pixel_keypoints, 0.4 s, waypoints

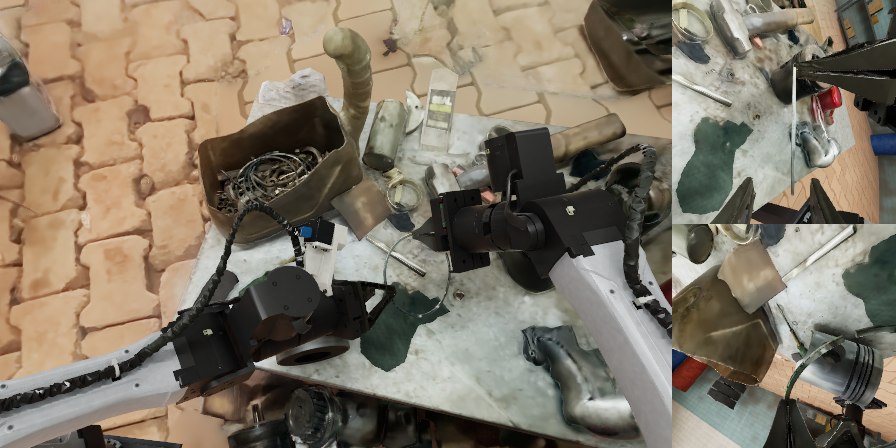R 120 14 626, -52 8 85, 14 99 -1, 3. L 57 92 602, 80 -18 57, 56 -8 -82, 40. Camera 776, 0 -45 -89

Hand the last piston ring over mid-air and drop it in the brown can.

R653505500583505500585525500 L481630506559590528550588473
